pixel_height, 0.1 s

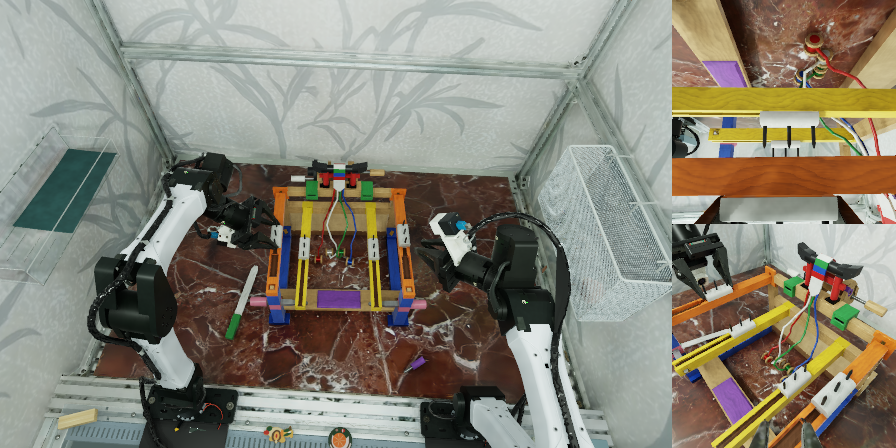R 177 672 409, -68 37 63, 68 0 74, 17. L -140 763 501, 71 71 1, 0 -1 100, 57. Camera 967, 0 82 57, 100 0 0

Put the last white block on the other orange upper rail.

R423248296500500500499 L274232204499500500498
